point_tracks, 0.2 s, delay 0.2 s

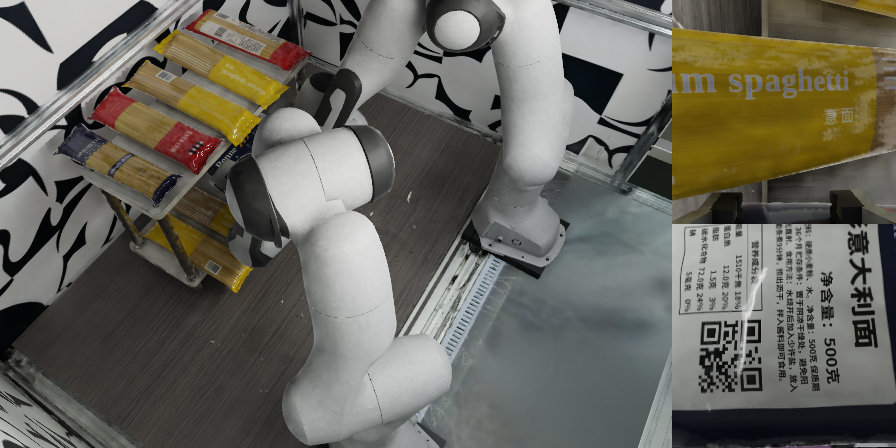R -116 -160 1377, -34 47 81, -81 -59 1, 45. L -202 -39 1303, -18 22 96, -82 -57 -2, 45. Camera 1177, -2 -53 -84
0: (303.4, 130.1, 1.279)
1: (299.8, 167.3, 1.377)
2: (278.8, 151.8, 1.377)
10: (251.5, 193.4, 1.187)
11: (238.5, 199.3, 1.302)
12: (261.4, 215.3, 1.303)

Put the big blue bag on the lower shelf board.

0: (305.3, 125.4, 1.280)
1: (301.1, 162.7, 1.377)
2: (279.9, 147.2, 1.377)
10: (247.8, 194.9, 1.179)
11: (235.2, 200.0, 1.294)
12: (257.8, 216.6, 1.295)
